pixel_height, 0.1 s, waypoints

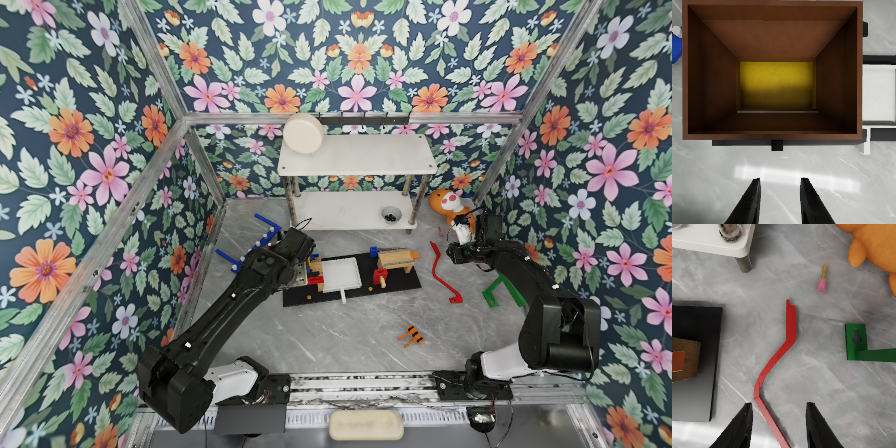R 400 773 506, -10 83 54, 98 0 18, 37. L -130 705 377, -6 90 43, 99 -1 14, 29. Camera 908, 0 78 63, 100 0 0

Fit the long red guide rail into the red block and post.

R449244110504503499501 L290276202500500501501
